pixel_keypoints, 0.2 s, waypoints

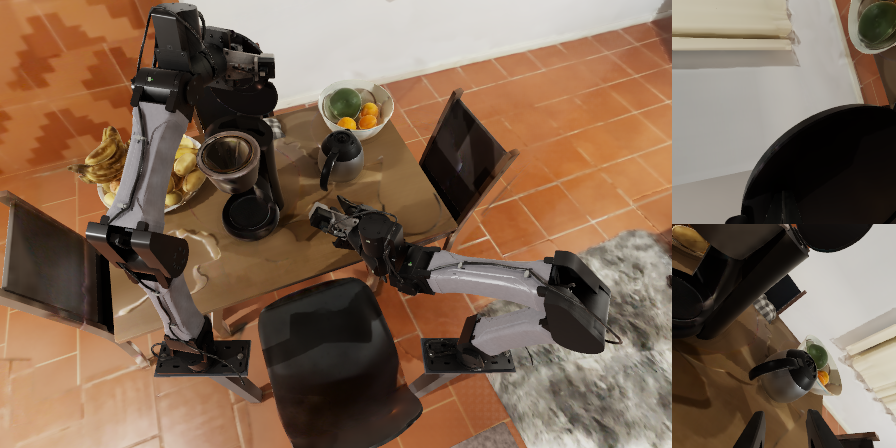R 5 -41 795, -47 -62 63, 51 -77 -38, 28. L -199 -353 726, 27 -62 74, -8 75 66, 0. Camera 885, 2 -53 -85

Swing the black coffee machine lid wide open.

R517531518484491509491468508 L372266510403259520403239517
